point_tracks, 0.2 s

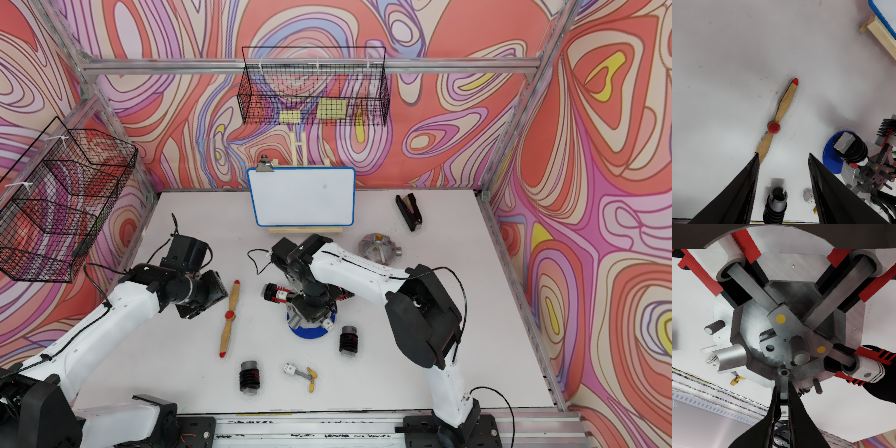R -37 219 841, 4 66 75, 76 -51 41, 7. L -292 177 834, 10 31 95, 85 -52 8, 48. Camera 881, 0 -64 -77
0: (316.5, 288.4, 0.751)
1: (316.2, 317.9, 0.835)
2: (325.0, 311.0, 0.846)
10: (189.6, 291.6, 0.720)
11: (226.8, 290.3, 0.837)
12: (202.0, 305.5, 0.831)

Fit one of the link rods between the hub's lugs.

0: (316.6, 287.5, 0.752)
1: (317.5, 316.1, 0.837)
2: (324.0, 311.1, 0.845)
